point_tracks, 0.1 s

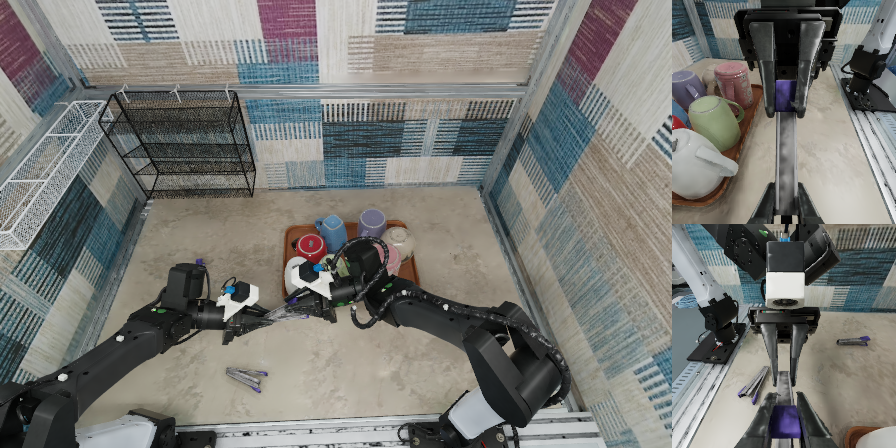R -95 168 752, -96 26 12, -12 -74 66, 17. L -149 204 782, 93 14 35, 14 74 -66, 16. Camera 883, -2 -64 -77
0: (345.8, 290.5, 0.737)
1: (291.0, 312.3, 0.740)
2: (290.3, 296.4, 0.765)
10: (209.1, 315.3, 0.739)
11: (267.3, 325.7, 0.770)
12: (267.1, 310.6, 0.794)

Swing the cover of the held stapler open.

0: (329.4, 288.4, 0.719)
1: (270.7, 306.4, 0.713)
2: (270.6, 291.5, 0.734)
10: (209.9, 315.5, 0.738)
11: (268.1, 322.9, 0.772)
12: (268.1, 314.4, 0.785)
